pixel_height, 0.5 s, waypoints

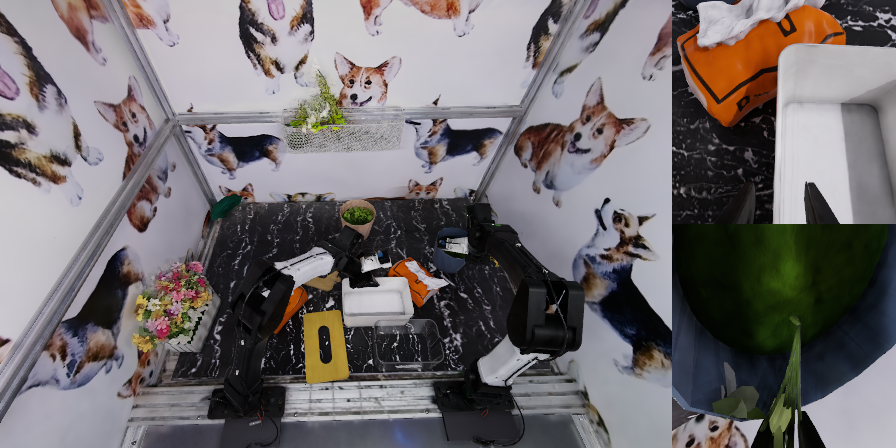R 452 761 515, 40 84 35, 20 -46 86, 14. L 116 811 446, 71 71 -1, 3 -4 -100, 33. Camera 896, -1 77 64, 100 1 0

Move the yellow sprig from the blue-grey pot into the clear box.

R490234249506500503497 L373274166500466501529
